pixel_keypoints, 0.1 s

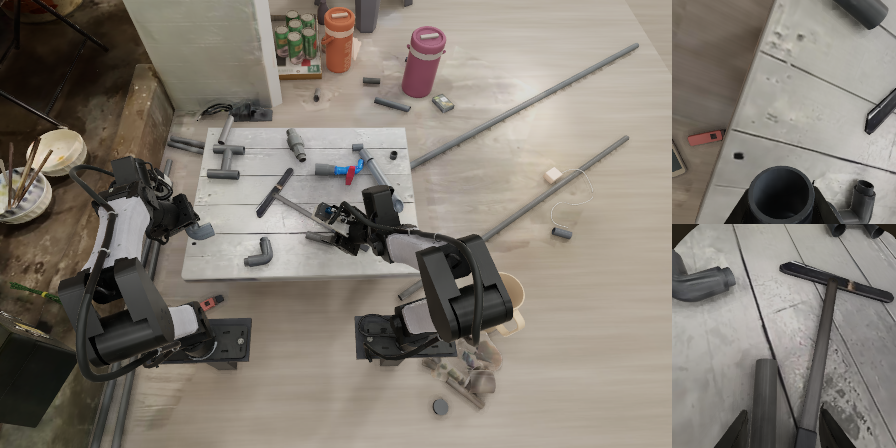R -19 15 946, -72 -3 69, 32 -90 29, 45. L -342 -6 902, 16 10 98, 89 -45 -10, 33. Camera 1177, 2 -47 -88

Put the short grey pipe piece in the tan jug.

R531515501488532499497492502 L323487500362490500347502499
